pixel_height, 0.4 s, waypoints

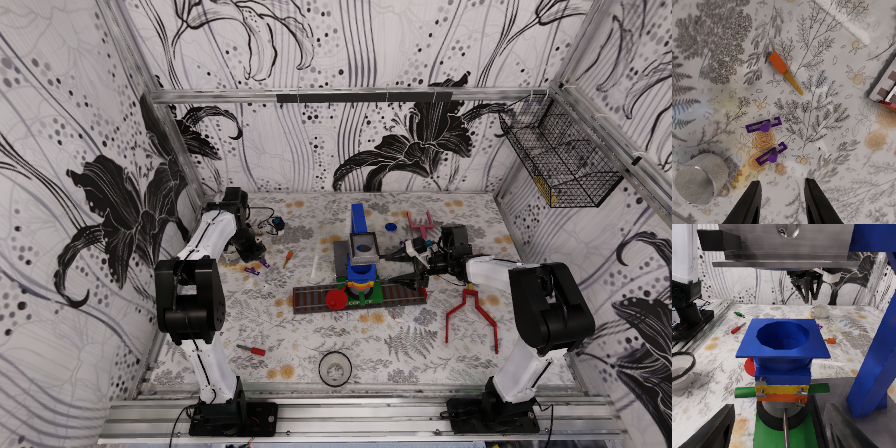R 143 739 455, -99 16 -2, -2 1 100, 66. L -237 778 535, 14 96 22, 53 11 -84, 32. Camera 897, -1 77 64, 100 1 0

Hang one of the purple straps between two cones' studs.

R392269158500500500501 L251259085478511522499
